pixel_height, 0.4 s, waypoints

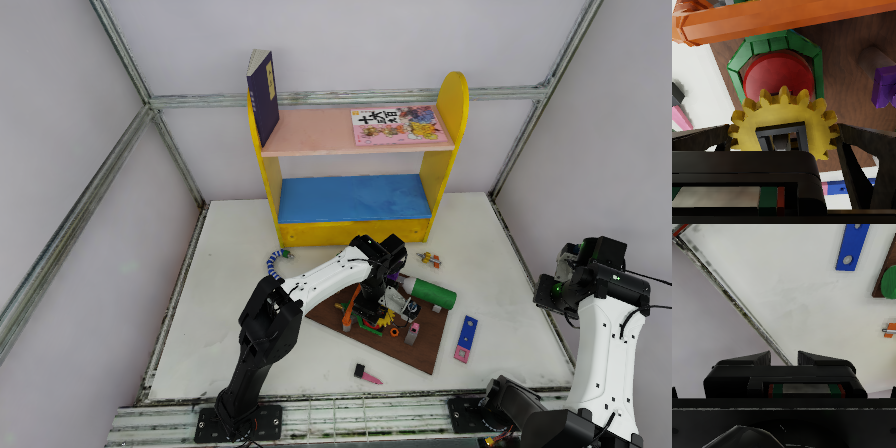R 476 658 322, 22 91 36, -89 3 46, 26. L 102 772 352, 22 97 -13, 57 -2 82, 76. Camera 877, -1 76 65, 100 2 0

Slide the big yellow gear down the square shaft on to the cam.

R548301220500500500501 L379314094496500501488
